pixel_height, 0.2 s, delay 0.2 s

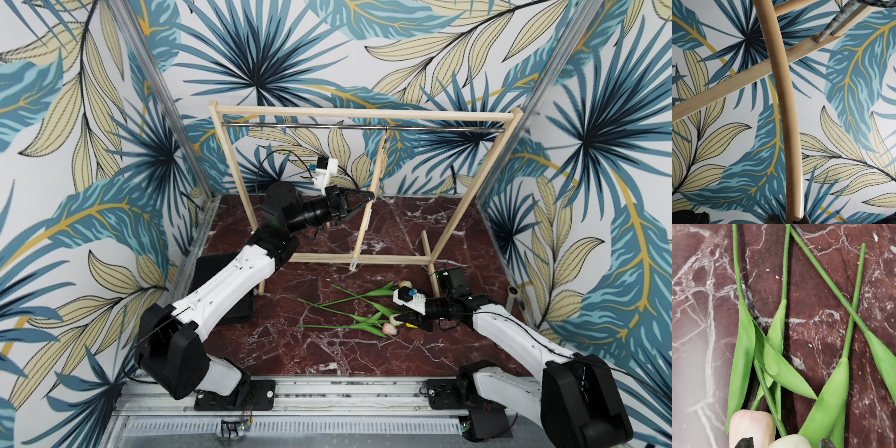R 197 792 301, -75 65 14, 19 1 98, 30. L 78 437 422, 96 -16 25, -3 -89 -45, 7. Camera 879, 2 78 62, 100 -2 0

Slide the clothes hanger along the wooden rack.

R399313087500500500501 L394197448501462501494
